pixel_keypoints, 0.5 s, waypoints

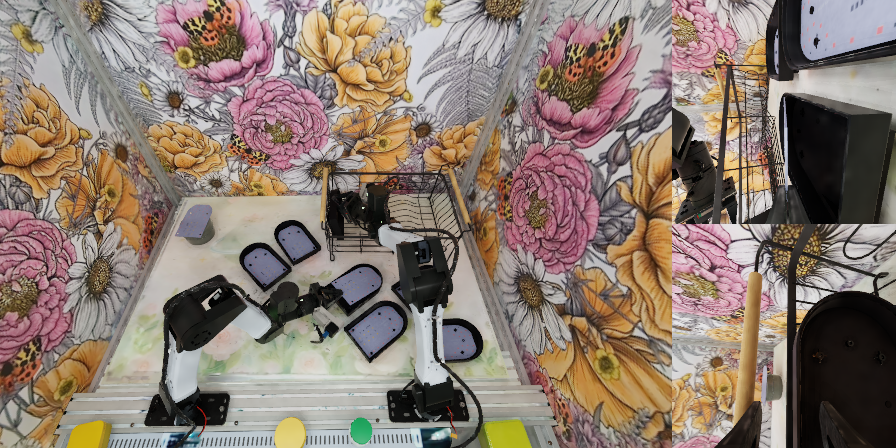R 5 -74 1016, -72 -33 61, 34 60 73, 44. L 9 210 899, 88 -20 44, -17 73 66, 2. Camera 890, -1 -64 -77

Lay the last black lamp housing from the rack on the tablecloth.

R526484512495456508503478514 L467623506502606504503603511
